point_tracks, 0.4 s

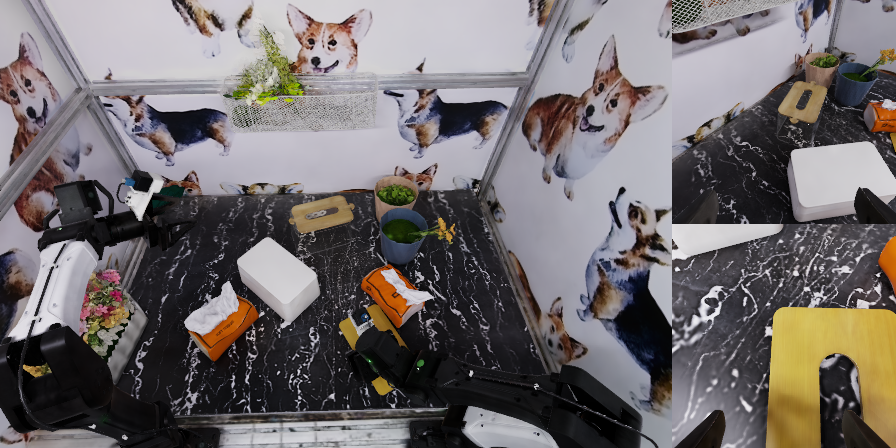R 66 295 837, -34 6 94, 86 -38 33, 74. L -340 -26 774, 71 -27 65, 66 57 -49, 84. Camera 882, -1 -65 -76
0: (387.7, 363.8, 0.725)
1: (347.1, 358.0, 0.822)
2: (379.9, 338.3, 0.853)
10: (121.4, 227.2, 0.697)
11: (192.7, 225.6, 0.748)
12: (171.6, 199.6, 0.800)

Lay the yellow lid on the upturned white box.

0: (389.4, 364.5, 0.726)
1: (350.1, 358.9, 0.825)
2: (382.8, 339.8, 0.854)
10: (121.5, 227.2, 0.697)
11: (192.7, 225.7, 0.748)
12: (171.6, 199.6, 0.800)
